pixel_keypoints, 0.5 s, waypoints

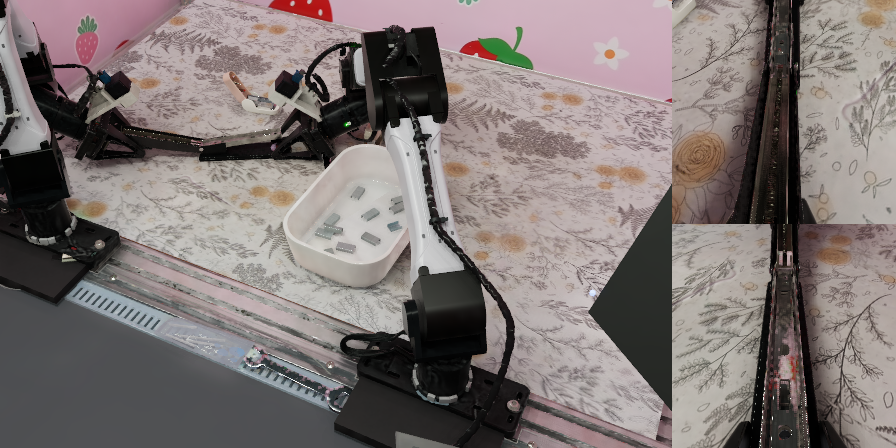R -94 -131 1283, -88 39 29, -6 -69 72, 38. L -330 -128 1264, 83 35 44, 8 70 -71, 26. Camera 795, -2 -73 -69

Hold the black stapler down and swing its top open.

R505342500443393510442383488 L232345501300411492305372506
